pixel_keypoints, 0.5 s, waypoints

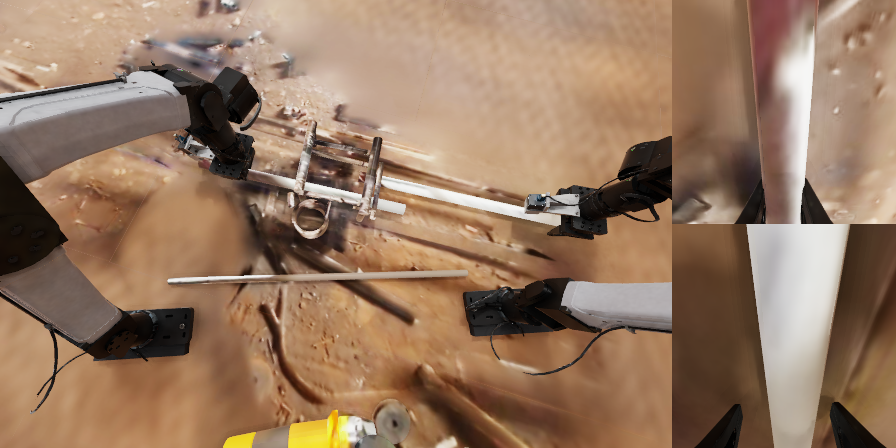R 545 -8 575, 5 28 96, 24 -94 26, 65. L -227 -128 571, -6 25 97, 23 -94 26, 24. Camera 554, 3 -24 -97

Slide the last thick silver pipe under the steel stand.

R766470505715521504715470505 L390381500410418495409429505
